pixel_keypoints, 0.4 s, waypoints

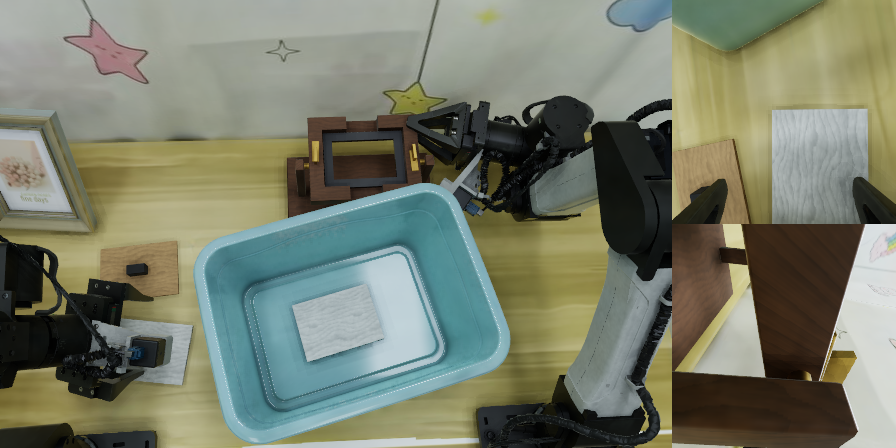R 109 -136 709, -98 -19 2, 2 -23 -97, 20. L -259 146 668, 45 14 88, -10 99 -11, 91. Camera 726, 3 -33 -95

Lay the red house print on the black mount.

R663379496576360489580347503 L220677501298737499312604501
